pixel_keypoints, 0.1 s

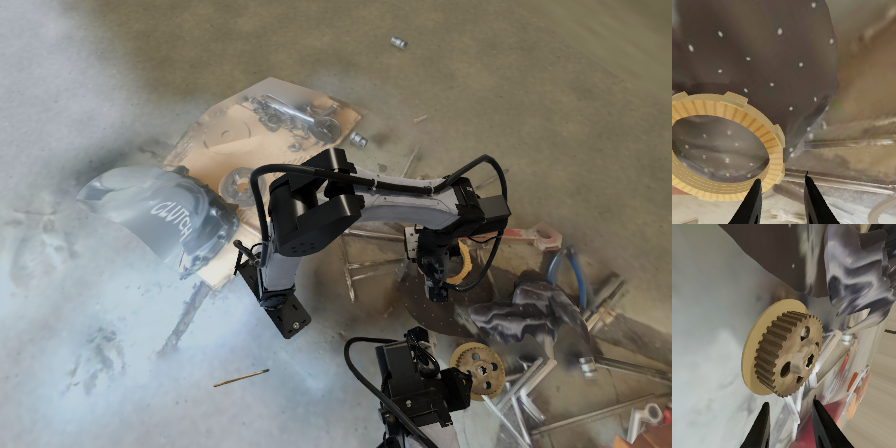R 235 300 689, 73 6 68, 61 -50 -61, 28. L 185 68 779, -1 40 92, -100 5 -3, 28. Camera 812, 0 -40 -92

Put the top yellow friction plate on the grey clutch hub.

R588761500614740498633733503 L602517499578549499597547498
